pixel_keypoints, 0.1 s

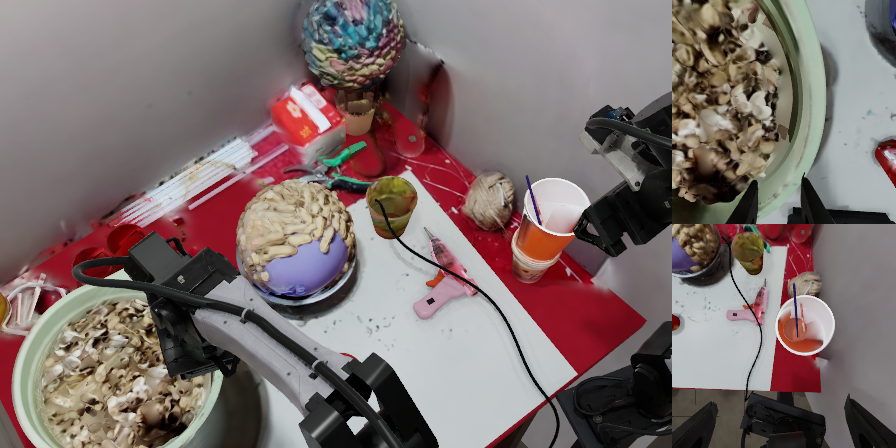R 326 -16 996, -30 13 94, 78 -53 33, 91. L -167 177 1068, -11 45 89, 93 -26 25, 28. Camera 1138, 0 -53 -85

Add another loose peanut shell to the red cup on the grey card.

R840454500738518499803443501 L352654499375689501336709499
